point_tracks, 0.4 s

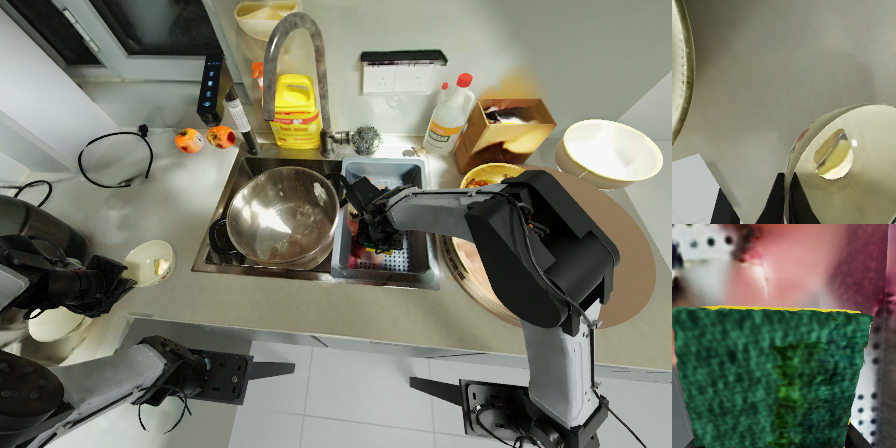R 119 43 692, 12 26 96, 98 14 -16, 68. L -455 132 555, -3 20 98, 39 -90 20, 5. Camera 578, -5 -49 -87
0: (381.7, 228.9, 0.577)
1: (363.5, 237.2, 0.699)
2: (395.6, 242.1, 0.685)
10: (77.0, 286.3, 0.438)
11: (133.1, 278.5, 0.558)
12: (126.9, 289.3, 0.553)

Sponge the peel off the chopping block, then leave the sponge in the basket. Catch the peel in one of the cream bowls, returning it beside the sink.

0: (382.8, 230.9, 0.591)
1: (366.6, 238.7, 0.712)
2: (393.6, 242.8, 0.701)
10: (77.4, 287.4, 0.442)
11: (131.3, 277.4, 0.562)
12: (126.6, 285.9, 0.559)
